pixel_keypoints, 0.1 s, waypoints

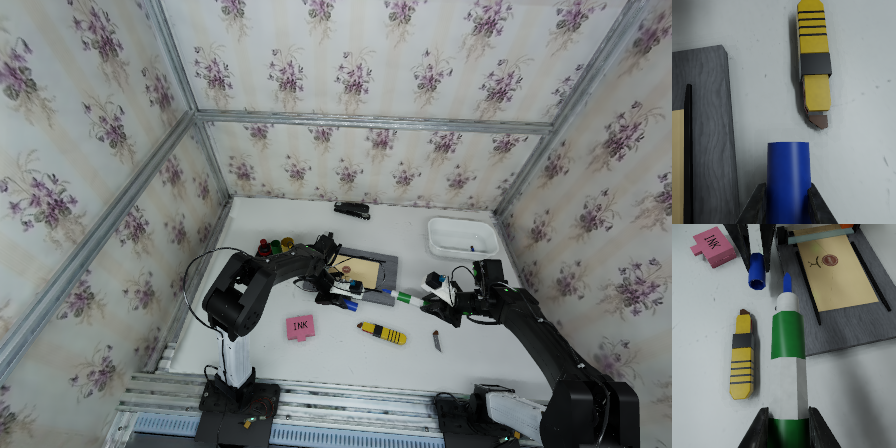R 251 224 801, -69 21 69, 40 -68 61, 24. L 29 243 887, 59 68 44, -35 71 -61, 26. Camera 889, 1 -65 -76

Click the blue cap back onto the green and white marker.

R619617507576626509578611501 L489565468512608475515593470
